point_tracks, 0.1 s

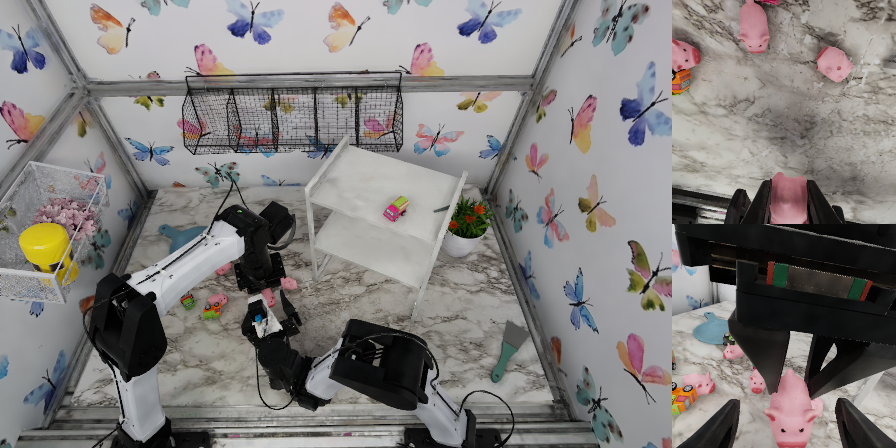R -157 178 845, -30 -70 64, 93 -36 5, 68. L -163 152 856, 1 61 79, 95 -26 19, 22. Camera 893, 0 -63 -77
0: (278.2, 349.5, 0.768)
1: (249.6, 308.4, 0.843)
2: (285.7, 294.4, 0.847)
10: (256.5, 261.7, 0.761)
11: (274.7, 286.5, 0.860)
12: (256.9, 291.8, 0.852)

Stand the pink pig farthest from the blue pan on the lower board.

0: (278.8, 348.9, 0.772)
1: (250.8, 308.1, 0.848)
2: (286.9, 294.2, 0.852)
10: (256.6, 262.2, 0.767)
11: (273.3, 287.7, 0.865)
12: (257.0, 292.3, 0.857)
